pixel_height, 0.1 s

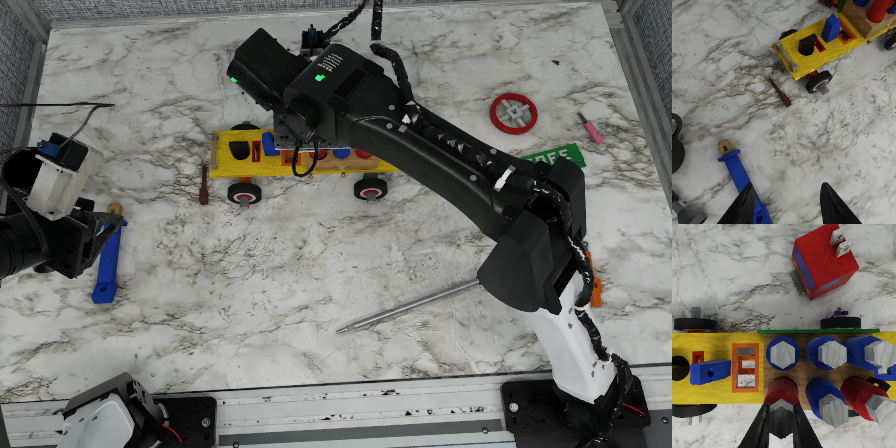R -36 628 408, -2 87 49, 100 1 2, 16. L -298 579 250, 31 75 58, 88 0 -47, 43. Camera 790, -1 93 38, 100 1 0

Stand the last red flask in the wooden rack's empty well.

R318126167501500500484 L101216212500500500500
